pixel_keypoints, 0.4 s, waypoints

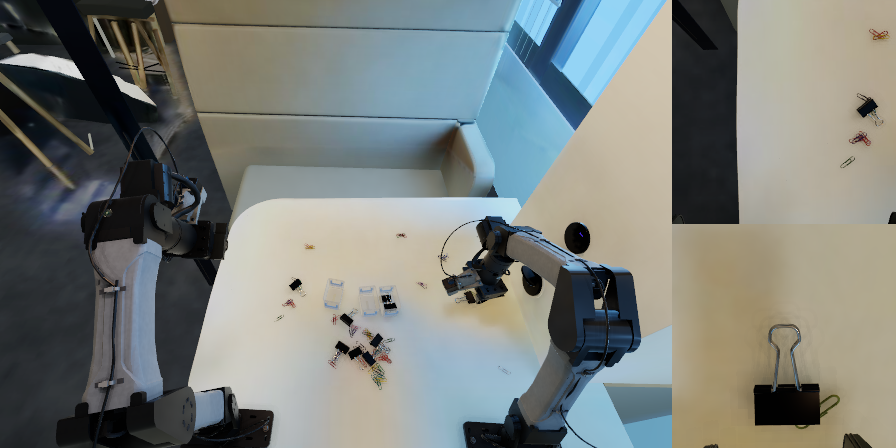R 385 189 885, -1 64 77, -20 -75 63, 53. L -271 42 648, 2 19 98, 100 2 -2, 92. Camera 846, 1 -63 -78

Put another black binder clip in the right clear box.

R651573525642626520629587525 L337517500394531500340530500
